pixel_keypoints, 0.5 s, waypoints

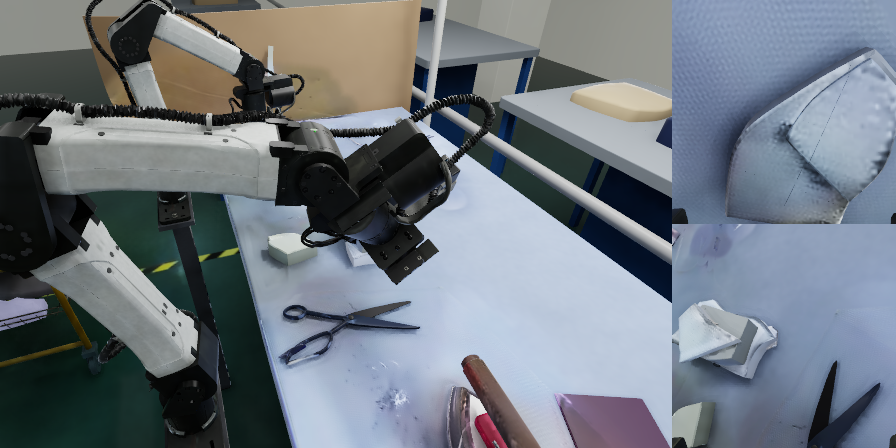R 82 10 588, 36 15 92, 56 75 -34, 94. L -203 -173 1110, -2 75 66, 90 30 -32, 94. Camera 570, 0 -81 -59

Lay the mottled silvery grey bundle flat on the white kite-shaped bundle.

R533491500533465501584560499 L424363527451427526413413529
